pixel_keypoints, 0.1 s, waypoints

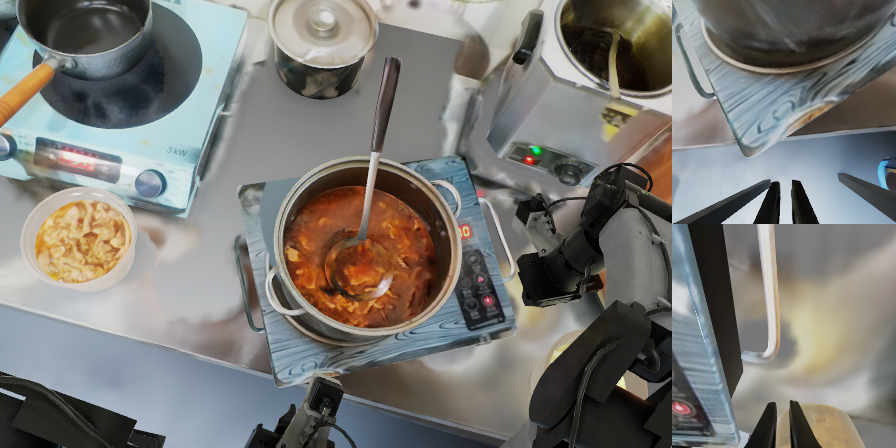R 284 104 873, -17 47 87, 96 -13 26, 11. L -50 240 757, 3 -37 93, 91 40 13, 10. Camera 872, 13 -39 -91

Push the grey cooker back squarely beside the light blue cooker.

R731577538674625528687619531 L455872598477756559458749560
